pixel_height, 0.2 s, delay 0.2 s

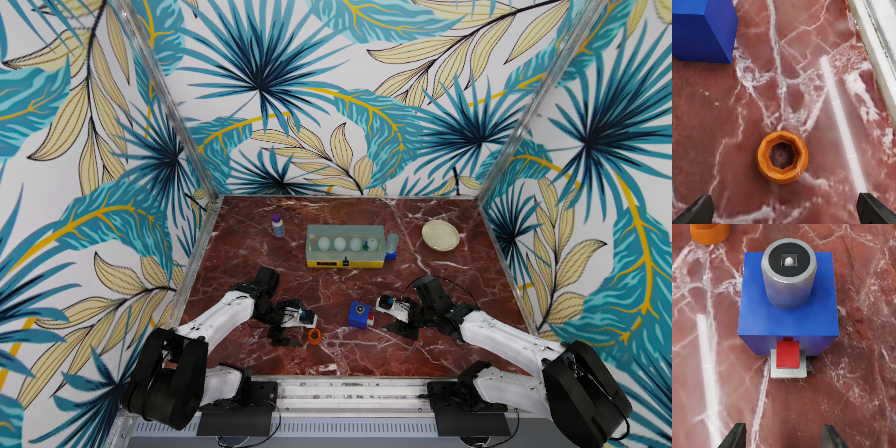R 163 833 293, -64 75 17, 27 1 96, 43. L -89 829 264, 65 75 -11, -18 2 -98, 82. Camera 889, 1 78 62, 100 -1 0

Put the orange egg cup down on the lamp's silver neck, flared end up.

R388321056500500500501 L310332042499499500470
